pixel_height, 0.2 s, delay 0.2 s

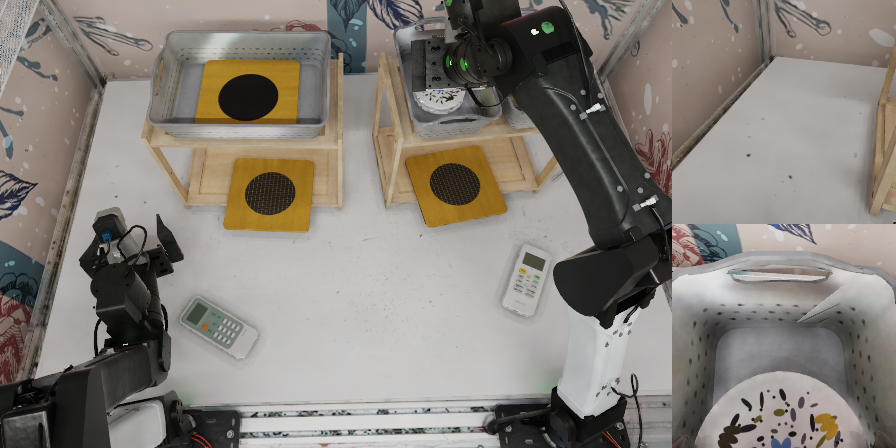R 164 528 521, -5 75 66, 100 -1 9, 81. L -346 699 327, -35 21 91, 94 4 35, 93. Camera 808, 0 90 44, 100 0 0

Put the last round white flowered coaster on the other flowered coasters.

R443075264492499500497 L131230109500500500500
